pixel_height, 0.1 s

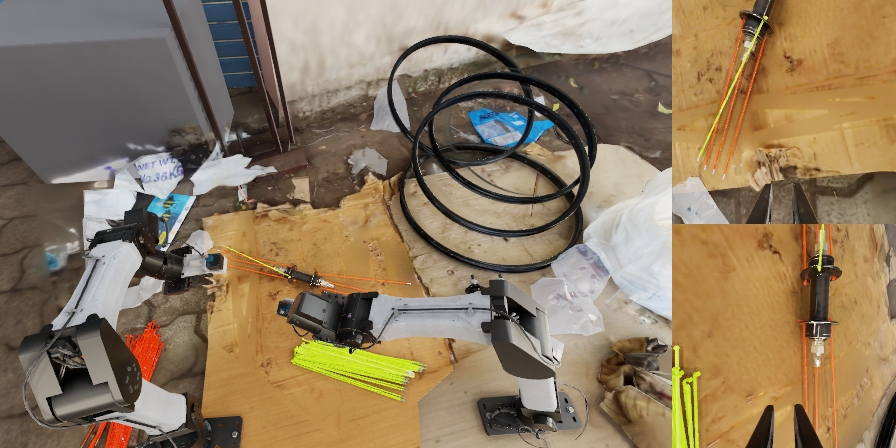R -51 741 354, -23 76 60, 24 -55 80, 15. L -330 693 412, 41 88 25, 5 25 -97, 16. Camera 838, -2 77 64, 100 3 0

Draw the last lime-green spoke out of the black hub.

R314297102512502498501 L207279145500500500501
